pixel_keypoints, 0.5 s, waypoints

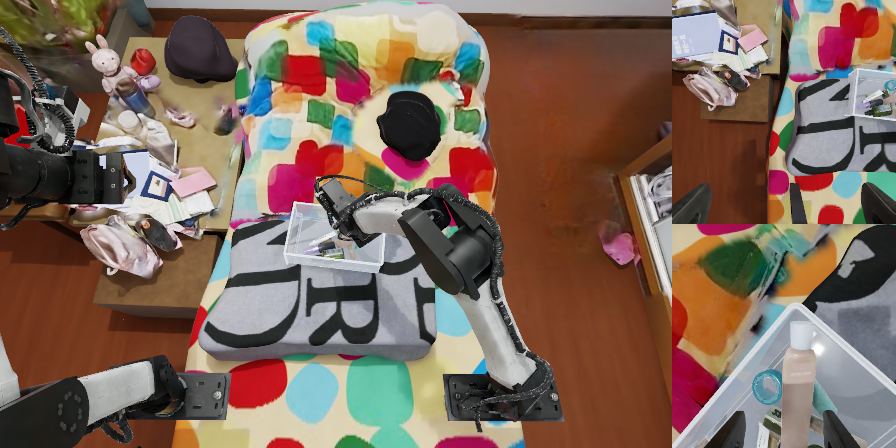R 70 -4 964, 20 -2 98, 56 83 -10, 48. L -352 -61 556, 0 -3 100, 100 0 0, 94. Camera 964, 1 -45 -89

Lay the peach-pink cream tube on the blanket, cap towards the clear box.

R519510566521489558536525556 L198425500
